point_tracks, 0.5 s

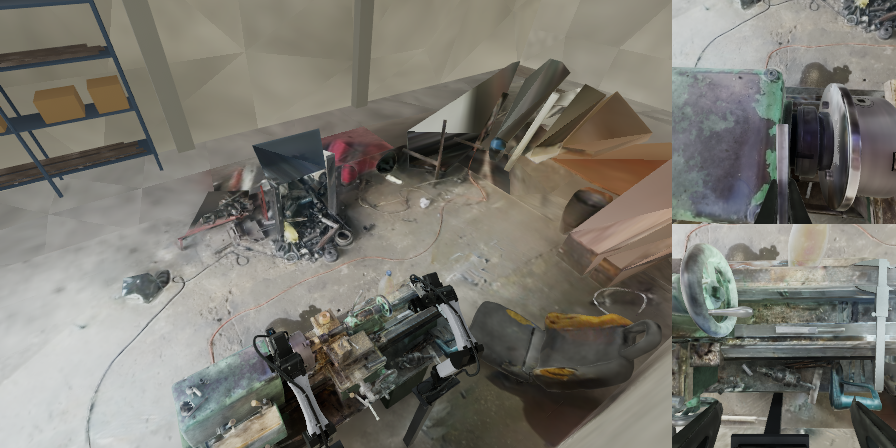R 386 375 1539, -25 38 89, 86 -33 38, 92. L -237 516 1281, -39 23 89, 83 -33 45, 6. Camera 1765, 0 -74 -68
0: (430.6, 299.0, 1.432)
1: (408.5, 308.6, 1.518)
2: (426.8, 298.5, 1.560)
10: (283.2, 359.6, 1.175)
11: (278.6, 353.8, 1.287)
12: (272.6, 357.1, 1.276)

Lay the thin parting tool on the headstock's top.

0: (430.6, 299.0, 1.432)
1: (408.5, 308.5, 1.518)
2: (426.8, 298.5, 1.560)
10: (268.0, 372.9, 1.146)
11: (263.2, 365.5, 1.256)
12: (258.3, 368.0, 1.247)
